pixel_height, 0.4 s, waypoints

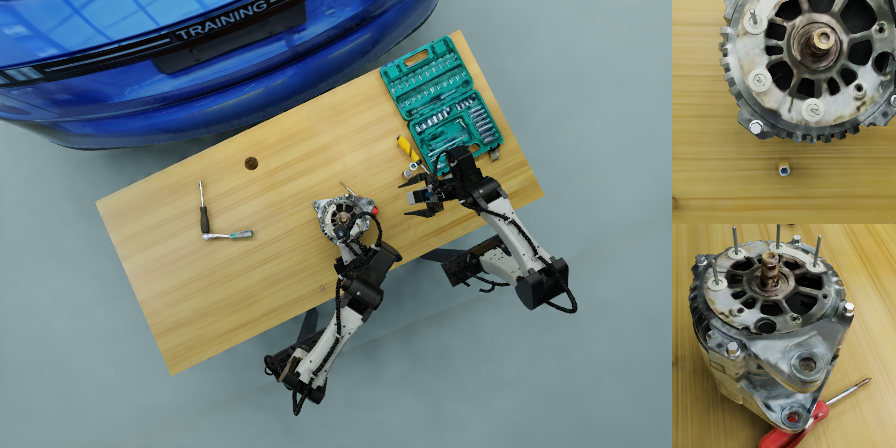R 196 1171 113, -86 49 -18, -24 -6 97, 70. L 48 1130 -32, -14 92 36, 90 -4 44, 36. Camera 1376, 1 100 4, 100 -1 0

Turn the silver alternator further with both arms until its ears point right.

R414207220492507502501 L344259255502514506501
